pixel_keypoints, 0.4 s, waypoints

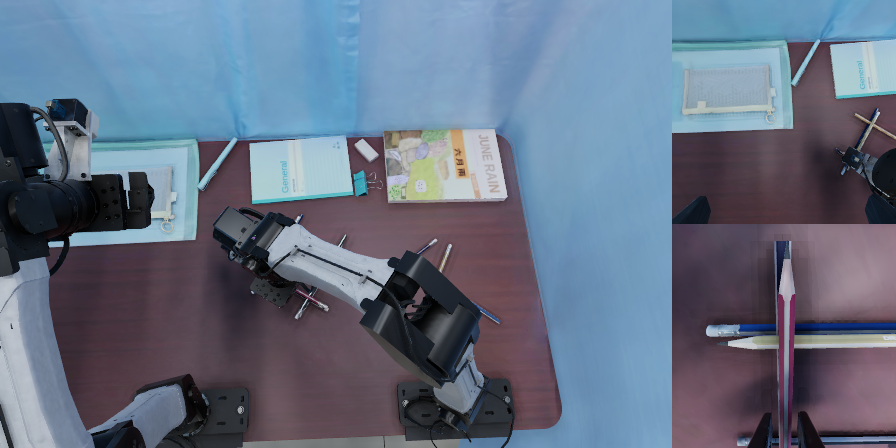R -93 110 849, -2 35 94, 50 -81 31, 18. L -295 -37 603, -1 -16 99, 100 -3 1, 95. Camera 867, 1 -36 -93

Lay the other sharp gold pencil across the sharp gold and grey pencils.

R445553450445596456459566458 L225475500
